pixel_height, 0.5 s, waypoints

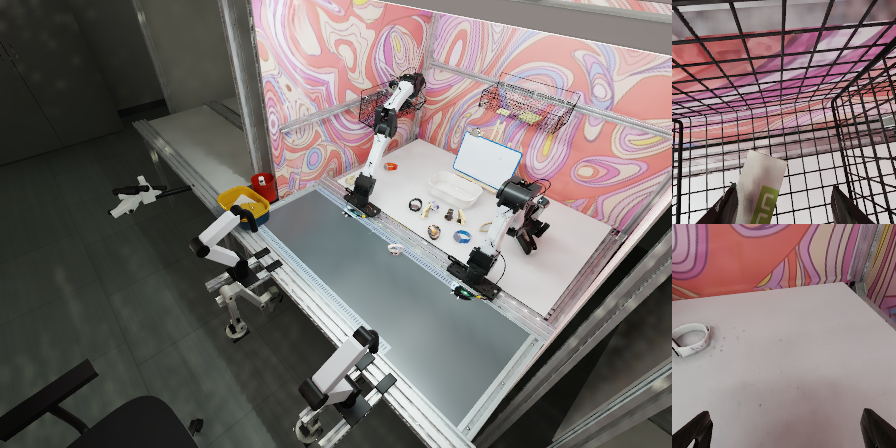R 853 943 1056, 83 31 46, 48 2 -88, 87. L 304 741 1708, -32 72 62, 85 -7 53, 54. Camera 1037, 0 67 74, 100 0 0

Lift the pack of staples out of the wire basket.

R538220094 L391111283493500507501
